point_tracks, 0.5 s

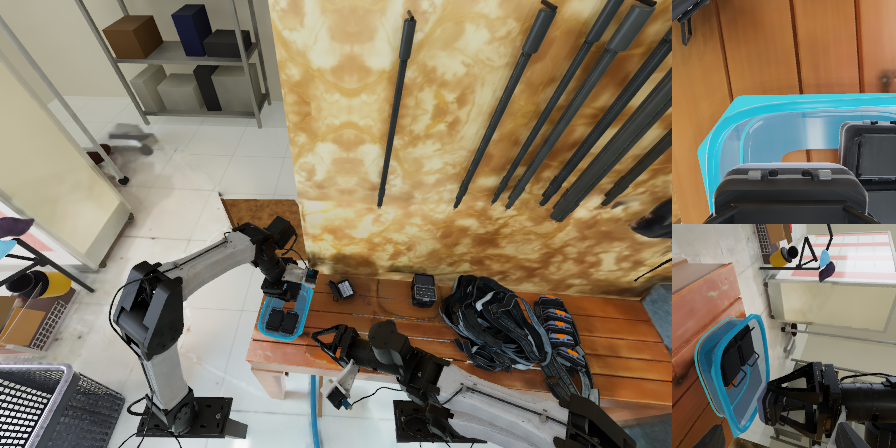R -34 278 670, -88 -2 47, -33 -69 -65, 62. L -134 190 828, 28 66 70, -21 75 -63, 62. Camera 846, 0 -64 -77
0: (369.7, 354.1, 0.614)
1: (327.8, 349.4, 0.696)
2: (315.2, 334.8, 0.643)
10: (272.1, 266.3, 0.744)
11: (285.5, 302.3, 0.802)
12: (294.3, 277.2, 0.853)

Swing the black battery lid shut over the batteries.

0: (370.8, 355.5, 0.617)
1: (328.4, 350.2, 0.698)
2: (316.5, 335.5, 0.645)
10: (273.3, 267.0, 0.748)
11: (286.8, 301.0, 0.809)
12: (294.0, 279.2, 0.854)
